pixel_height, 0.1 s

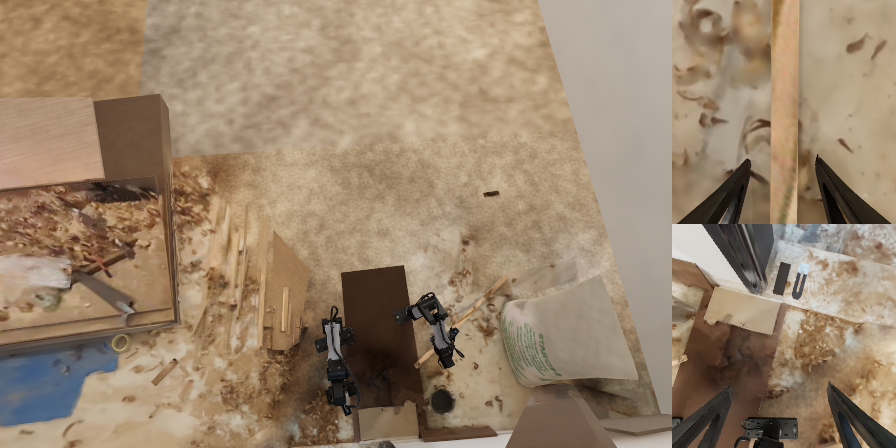R 36 2122 -83, 17 87 -46, -94 1 -33, 92. L 570 2425 196, 31 91 29, 67 1 -74, 63. Camera 2440, 0 94 33, 100 0 0

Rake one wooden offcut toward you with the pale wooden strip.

L442340013501500501457
